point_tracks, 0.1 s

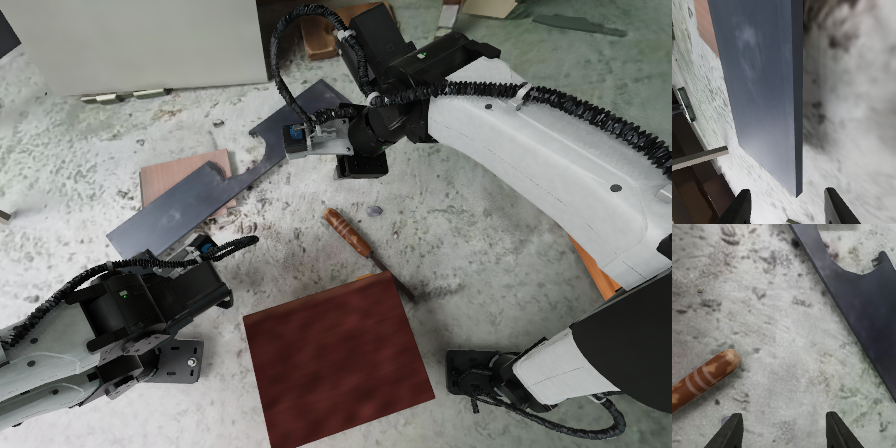R 1 -102 505, -44 17 88, -14 -98 12, 49. L -326 73 537, -52 -30 80, 42 72 55, 44. Camera 597, -1 -27 -96
0: (377.3, 128.5, 0.399)
1: (339.7, 181.7, 0.501)
2: (333.6, 141.3, 0.509)
10: (151.5, 300.9, 0.441)
11: (161.9, 277.8, 0.555)
12: (134.2, 253.9, 0.520)

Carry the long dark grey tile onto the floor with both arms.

0: (348.5, 124.4, 0.412)
1: (316.5, 179.4, 0.511)
2: (303.7, 140.6, 0.515)
10: (150.1, 301.6, 0.442)
11: (160.0, 278.5, 0.555)
12: (132.6, 254.8, 0.520)
